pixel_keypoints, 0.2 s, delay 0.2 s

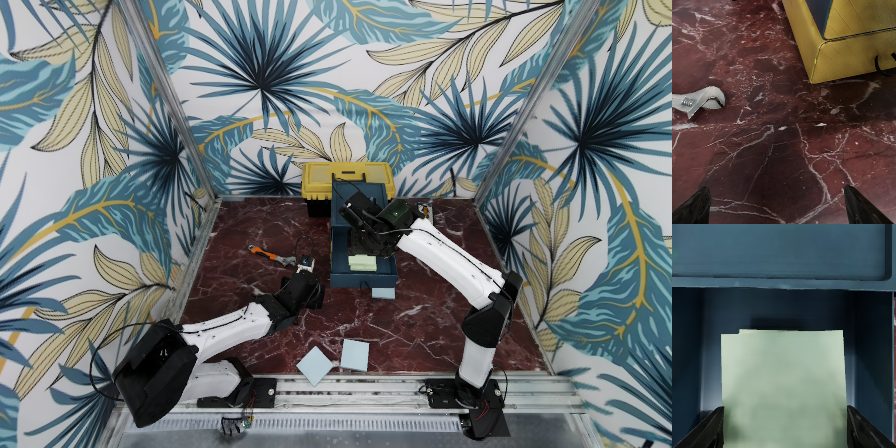R 86 63 774, -4 23 97, 100 0 4, 74. L -88 188 867, 15 -13 98, 97 20 -12, 83. Camera 877, 2 -64 -77

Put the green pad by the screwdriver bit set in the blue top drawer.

R532536554515544549541545544 L461615504487597503458586503
